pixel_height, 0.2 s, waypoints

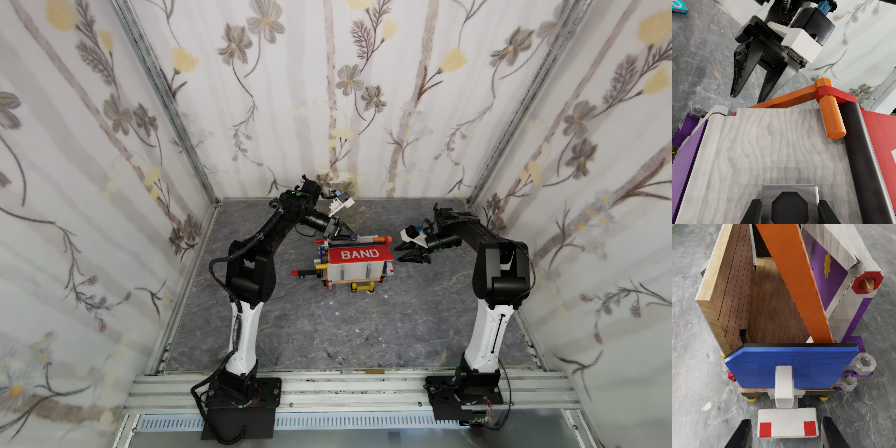R 224 772 510, -86 51 -5, -7 0 100, 38. L 58 675 512, 91 35 -24, 6 -66 -75, 30. Camera 893, 1 77 64, 100 -1 0

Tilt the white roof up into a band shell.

R400254120500500500499 L352237216509500501495
